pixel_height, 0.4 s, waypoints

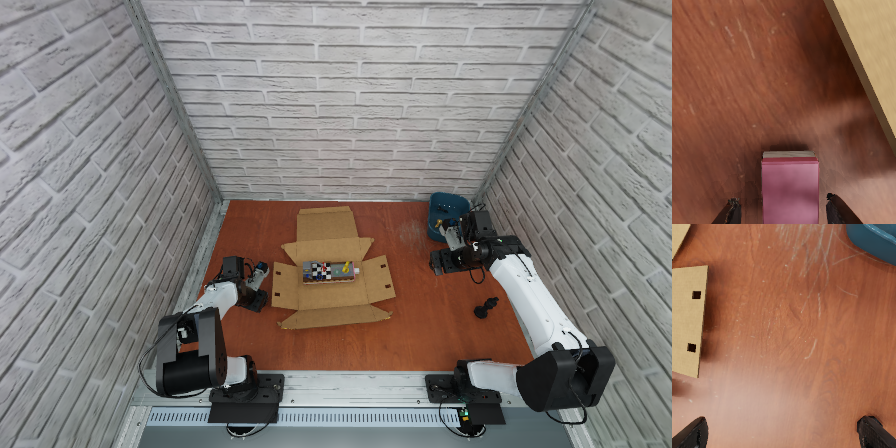R 335 698 423, -8 91 41, 98 0 19, 89. L -254 875 381, 12 94 31, 93 0 -36, 46. Camera 901, 1 78 63, 100 -1 0

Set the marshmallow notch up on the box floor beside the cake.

R445262204500500500501 L259301020500500500501
